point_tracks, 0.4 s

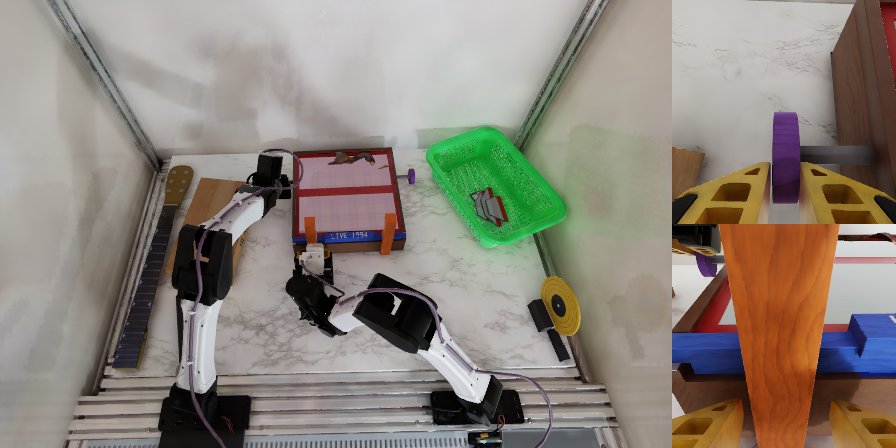R -59 77 1059, -2 -73 69, 100 -4 -1, 44. L -175 -121 1144, -1 -26 97, 100 -4 0, 12. Camera 986, -1 -52 -85
0: (313.5, 289.5, 0.976)
1: (302.5, 252.7, 1.059)
2: (326.0, 251.9, 1.058)
10: (270.0, 190.2, 1.029)
11: (281.7, 182.7, 1.144)
12: (270.8, 183.1, 1.144)

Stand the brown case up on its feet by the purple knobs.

0: (316.4, 303.9, 0.926)
1: (305.0, 264.6, 1.011)
2: (329.8, 263.7, 1.009)
10: (270.2, 189.9, 1.028)
11: (280.7, 182.6, 1.144)
12: (273.9, 182.7, 1.144)
